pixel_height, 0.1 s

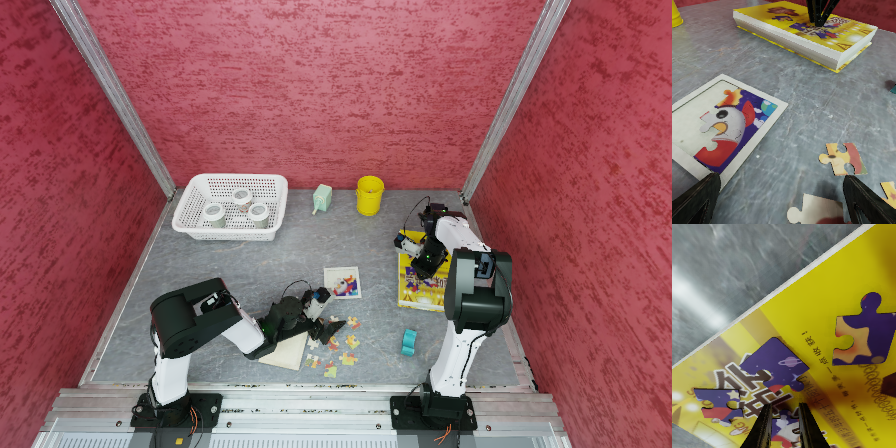R 271 817 472, 0 100 -1, 66 1 75, 19. L 0 847 367, 77 41 48, 55 -5 -84, 93. Camera 866, 1 78 63, 100 -1 0

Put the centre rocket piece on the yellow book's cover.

R423274052499501500504 L333313011497501503501
